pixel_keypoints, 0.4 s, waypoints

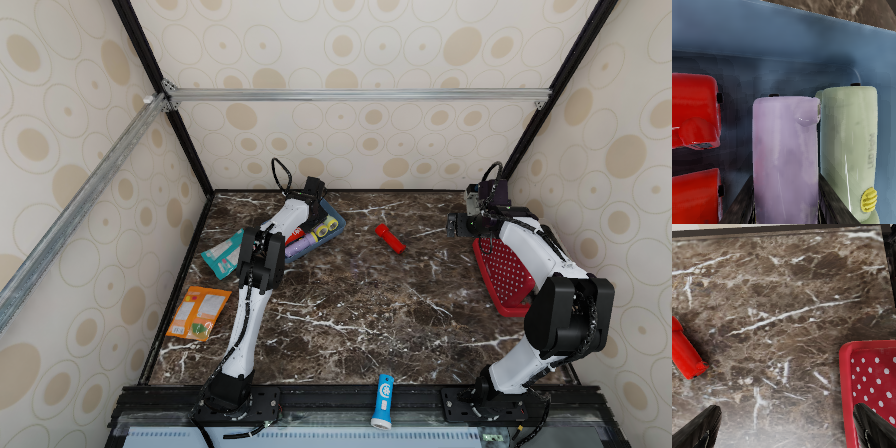R 384 11 905, 2 9 100, 100 3 -2, 93. L -80 -5 1096, 4 22 97, 76 -64 11, 36. Camera 879, 1 -63 -78

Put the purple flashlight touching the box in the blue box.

R638504513605509508632508515 L474486499486489500470507498
